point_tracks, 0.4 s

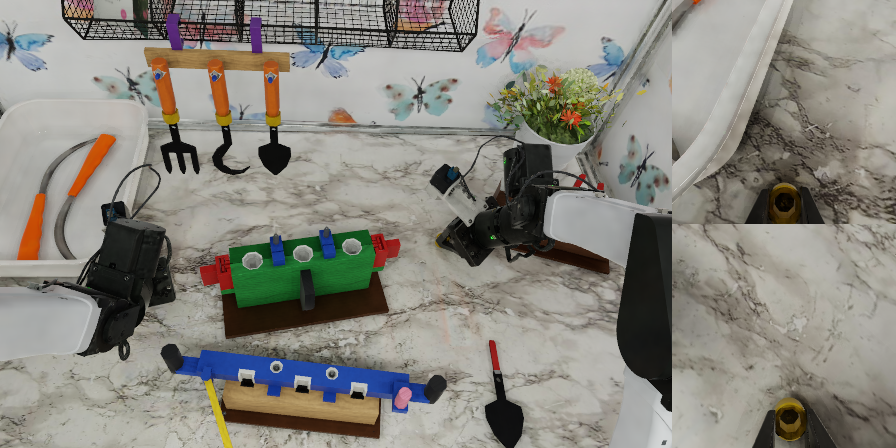R 184 23 838, -46 16 87, 69 -56 47, 21. L -294 74 767, -24 -13 96, 96 -20 22, 21. Camera 698, 6 -59 -80
0: (502.0, 226.5, 0.734)
1: (440.2, 244.8, 0.829)
2: (454.6, 230.7, 0.848)
10: (129.7, 294.0, 0.651)
11: (155.3, 270.2, 0.771)
12: (127.2, 276.0, 0.762)

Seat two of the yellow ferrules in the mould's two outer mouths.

0: (507.2, 215.5, 0.712)
1: (447.0, 231.9, 0.812)
2: (454.2, 224.9, 0.821)
10: (125.1, 285.4, 0.630)
11: (144.9, 263.9, 0.748)
12: (130.7, 266.8, 0.744)
